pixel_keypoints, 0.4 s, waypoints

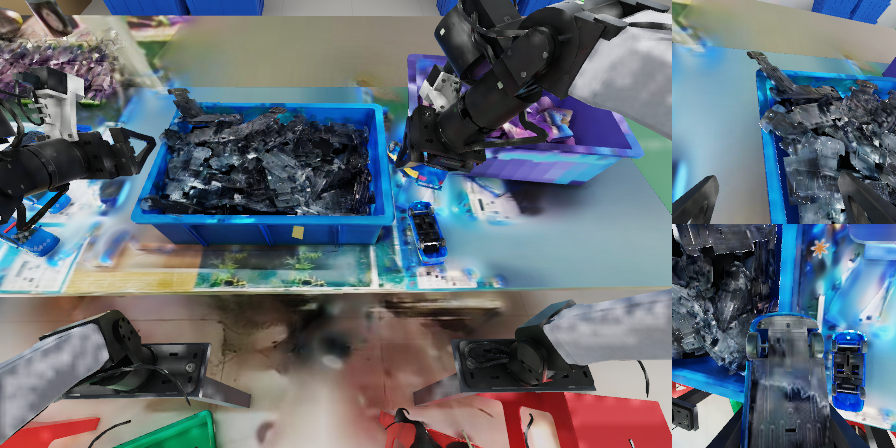R 125 -94 492, -32 27 91, 95 11 30, 50. L -347 -132 519, 24 -45 86, 97 2 -26, 91. Camera 556, 1 -54 -84

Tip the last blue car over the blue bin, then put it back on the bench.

R590307526536380524551390498 L234417511338385477286367493
